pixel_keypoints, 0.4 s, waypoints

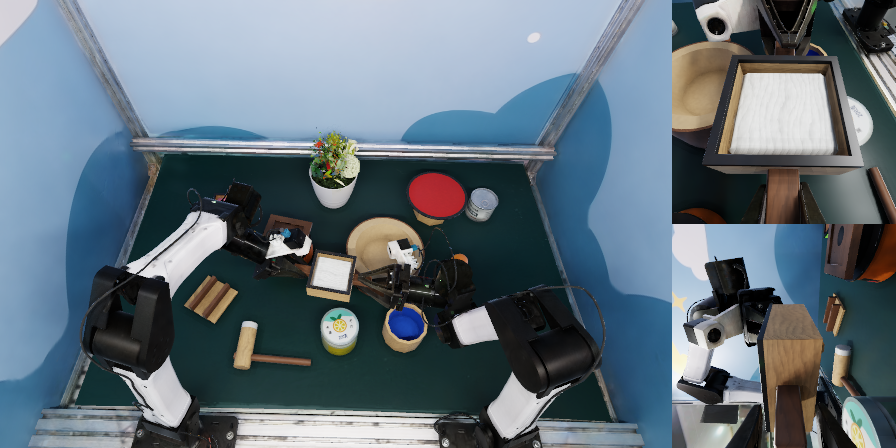R 59 122 816, -98 -14 10, 0 56 83, 37. L -74 98 831, 80 45 39, -19 81 -55, 20. Camera 901, 1 -56 -83

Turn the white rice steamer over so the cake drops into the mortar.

R585600500528582519527589482 L417532500465574507467562493
